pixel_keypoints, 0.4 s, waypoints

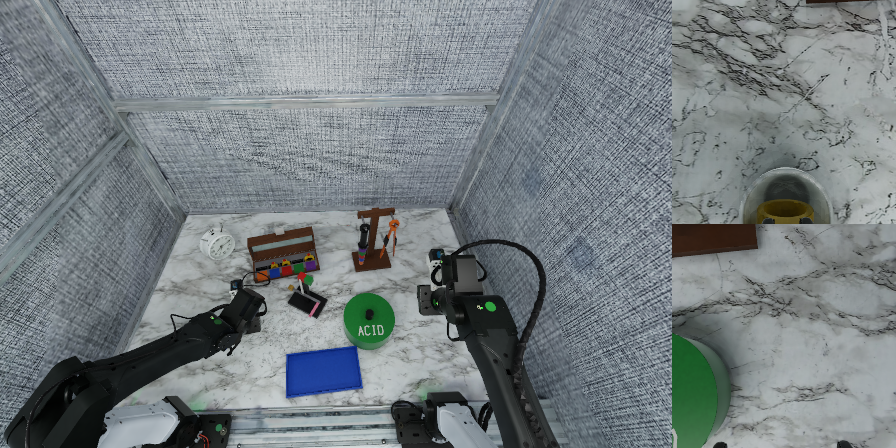R 238 182 692, 0 14 99, 100 -3 1, 49. L -266 277 813, -12 14 98, 98 -15 14, 12. Camera 846, -1 -66 -76

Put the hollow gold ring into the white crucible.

R612617500578607500607606500 L403651512417637509410639512
